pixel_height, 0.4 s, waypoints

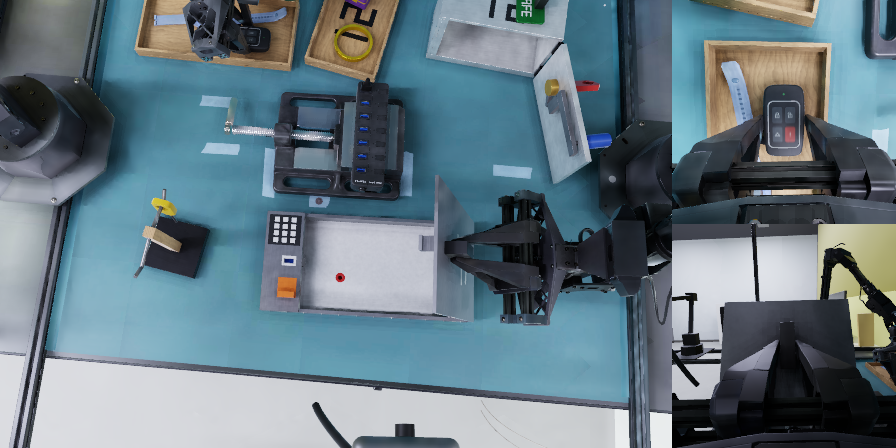R 149 578 86, -94 -34 5, 5 1 100, 14. L -136 769 460, 43 90 -3, -8 0 -100, 40. Camera 790, 1 98 20, 100 -1 0

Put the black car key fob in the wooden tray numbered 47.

R466252212500500499494 L246037021500501500512
